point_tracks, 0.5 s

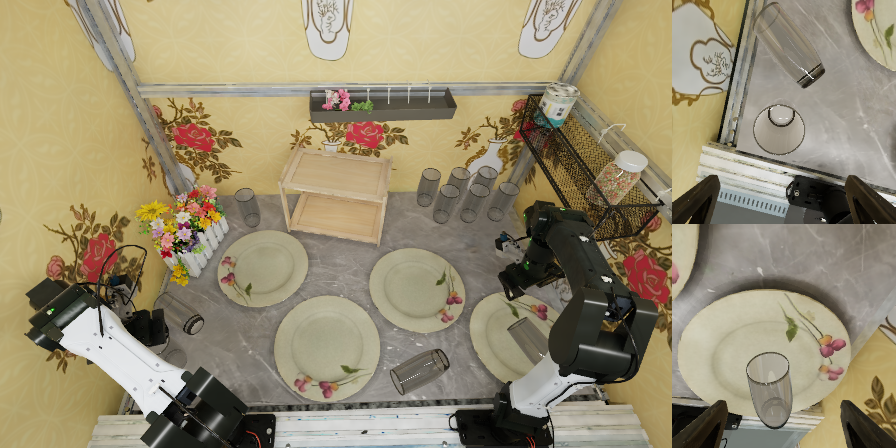R 465 162 829, 15 69 71, 93 -35 14, 83. L -400 235 689, -6 40 91, 96 -23 17, 91. Camera 887, -1 -64 -77
0: (537.8, 259.8, 0.744)
1: (506.8, 297.6, 0.822)
2: (542.0, 282.0, 0.836)
10: (108.7, 332.0, 0.579)
11: (169.2, 330.6, 0.698)
12: (112.2, 346.4, 0.680)

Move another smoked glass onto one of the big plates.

0: (544.2, 274.8, 0.735)
1: (517.8, 320.9, 0.787)
2: (550.3, 303.4, 0.814)
10: (112.4, 335.3, 0.598)
11: (171.4, 335.5, 0.715)
12: (116.1, 351.3, 0.696)
